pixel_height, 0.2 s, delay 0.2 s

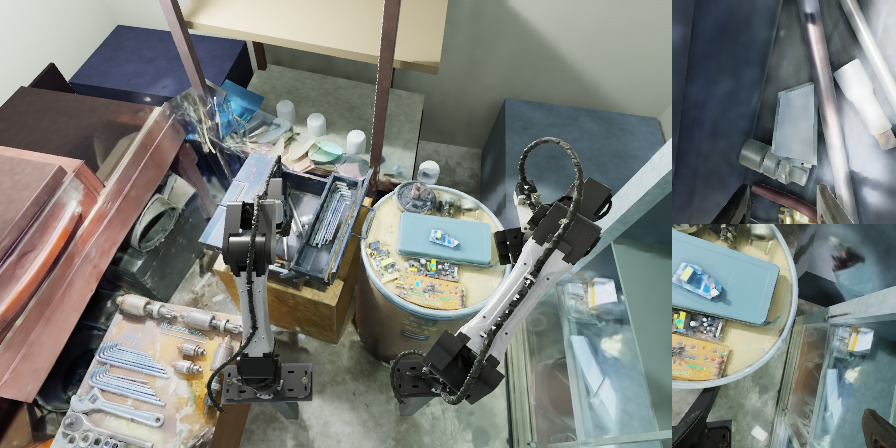R 372 697 385, 19 88 43, 97 -24 5, 93. L -211 1048 645, -23 90 36, 96 28 -7, 42. Camera 1135, -1 85 53, 100 1 0

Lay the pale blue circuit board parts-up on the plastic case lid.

R527245437500500500500 L274227077502502500501
